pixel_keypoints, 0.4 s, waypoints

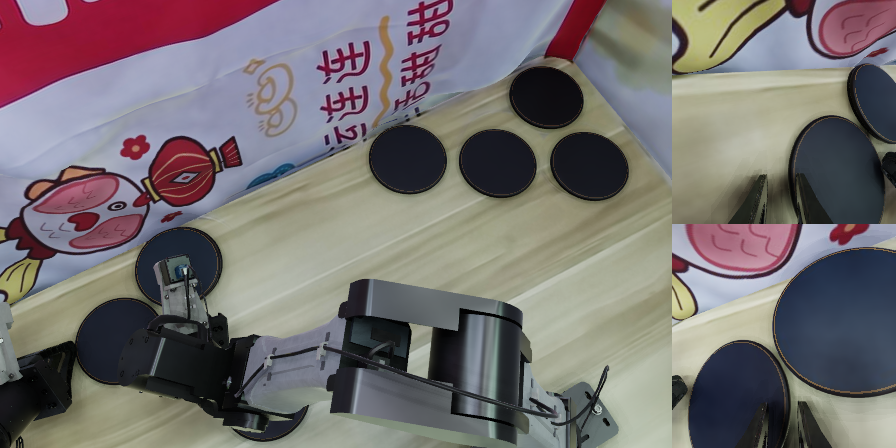R -218 128 817, -55 -22 81, 84 -18 52, 22. L -341 160 803, 18 -42 89, 90 -30 -32, 22. Camera 817, 0 -40 -92

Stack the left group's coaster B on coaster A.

R358719507308679509336666506 L187795506261695506239706505
